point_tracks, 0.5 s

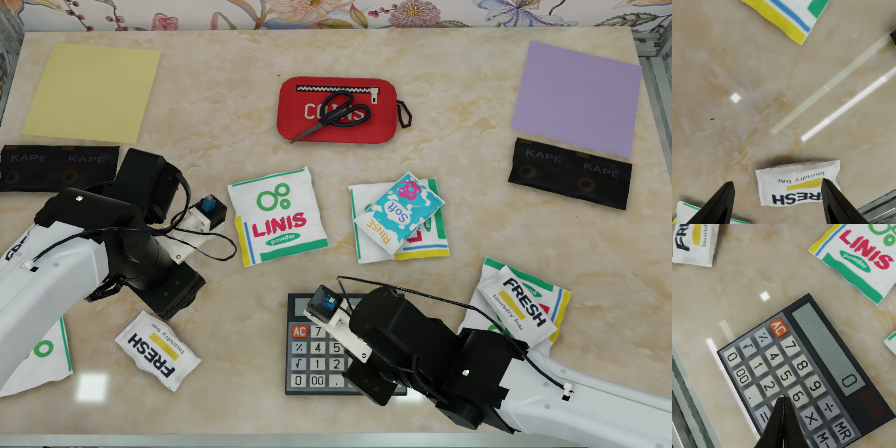R 17 156 784, -50 5 87, 53 -77 35, 0. L -219 80 813, 4 33 94, 75 62 -25, 60. Camera 864, -1 -42 -91
0: (405.1, 358.8, 0.681)
1: (345.0, 352.3, 0.781)
2: (353.3, 339.2, 0.788)
10: (139.7, 259.5, 0.700)
11: (191.6, 303.8, 0.803)
12: (150.6, 265.2, 0.823)

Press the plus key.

0: (429.2, 386.6, 0.697)
1: (373.7, 383.1, 0.801)
2: (381.2, 369.9, 0.808)
10: (187.9, 214.2, 0.717)
11: (225.7, 272.8, 0.814)
12: (197.6, 226.0, 0.841)
